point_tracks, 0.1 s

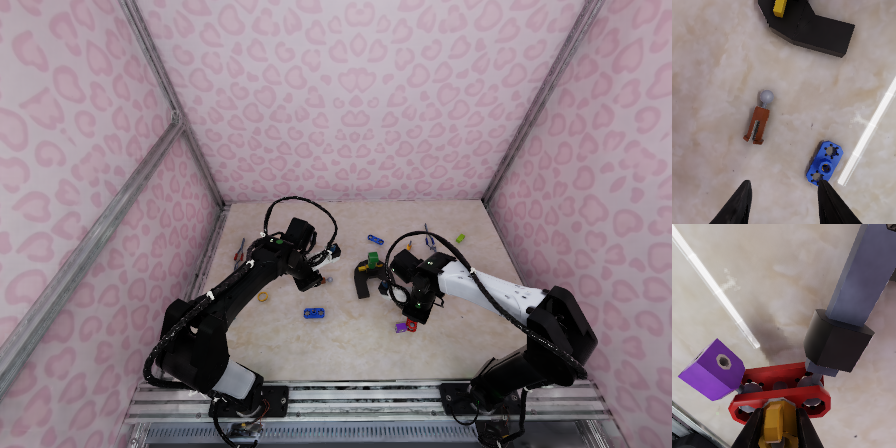R 229 265 816, 4 66 75, 49 -67 56, 21. L -66 158 834, 30 42 86, 45 73 -51, 45. Camera 872, -1 -66 -75
0: (422.3, 295.7, 0.726)
1: (412.1, 321.1, 0.804)
2: (416.8, 309.1, 0.827)
10: (296.9, 265.5, 0.731)
11: (318.5, 286.4, 0.817)
12: (309.5, 268.4, 0.850)

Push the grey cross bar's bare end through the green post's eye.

0: (430.5, 289.3, 0.688)
1: (415.9, 310.0, 0.778)
2: (417.8, 303.7, 0.790)
10: (300.3, 261.7, 0.740)
11: (326.5, 285.4, 0.810)
12: (318.9, 267.8, 0.852)
